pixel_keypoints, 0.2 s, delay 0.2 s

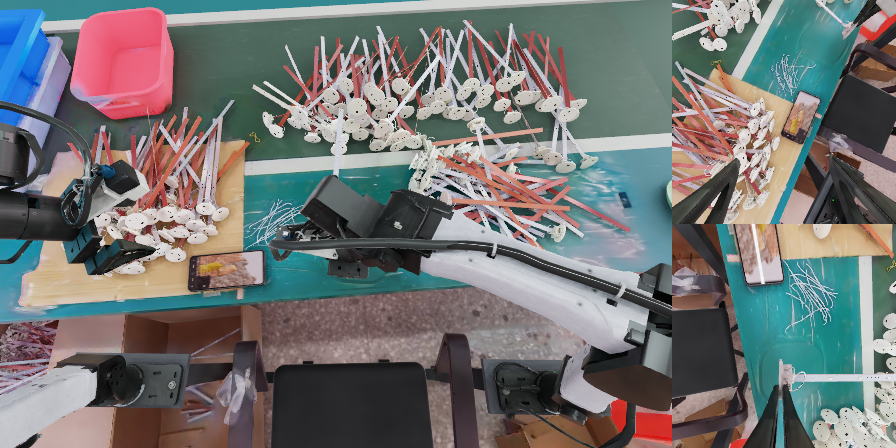R -4 47 600, -32 16 94, 7 -98 19, 3. L -313 3 527, 46 9 88, 49 80 -34, 91. Camera 708, 0 -37 -93

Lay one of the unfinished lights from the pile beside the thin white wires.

R512545602489570577490556578 L208490500313549499292460501
